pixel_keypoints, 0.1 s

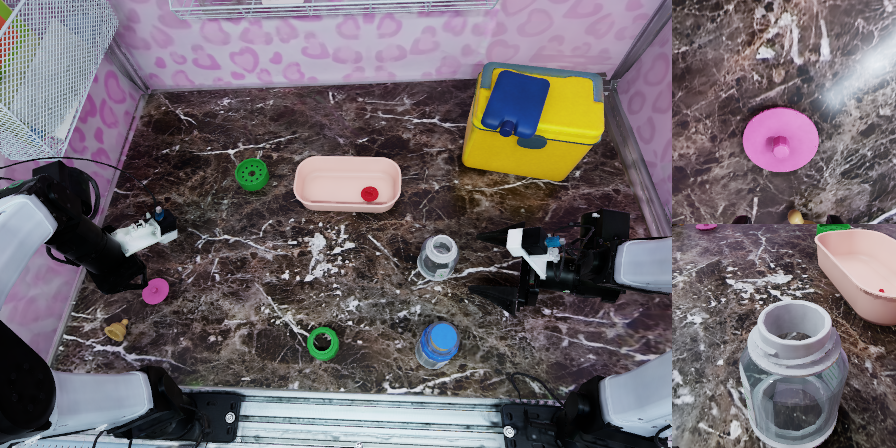R 245 66 659, -90 -10 43, 30 -85 43, 92. L -348 92 679, 8 48 88, 68 62 -40, 33. Camera 699, -8 -46 -88

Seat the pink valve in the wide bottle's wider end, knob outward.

R719572507633604506643512509 L261539513310594513297567510
